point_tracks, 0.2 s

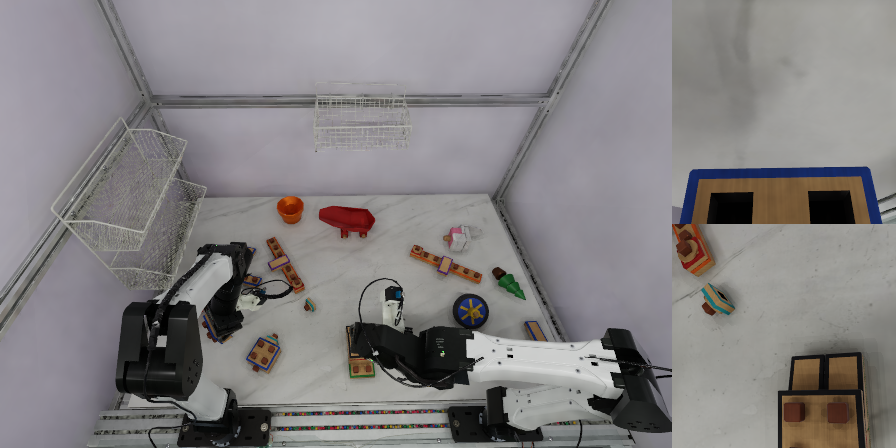R 79 243 733, -32 1 95, 93 18 31, 87. L -298 259 814, -36 75 56, 57 65 -50, 63. Camera 878, 0 -65 -76
0: (397.4, 350.6, 0.619)
1: (349.2, 329.6, 0.717)
2: (391.8, 333.5, 0.750)
10: (225.6, 297.3, 0.748)
11: (223.9, 340.9, 0.793)
12: (211.1, 314.0, 0.835)

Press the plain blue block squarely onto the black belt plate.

0: (406.9, 344.8, 0.622)
1: (354.1, 316.2, 0.706)
2: (392.8, 322.2, 0.754)
10: (233.2, 287.9, 0.737)
11: (237.9, 324.4, 0.801)
12: (228.5, 313.0, 0.820)
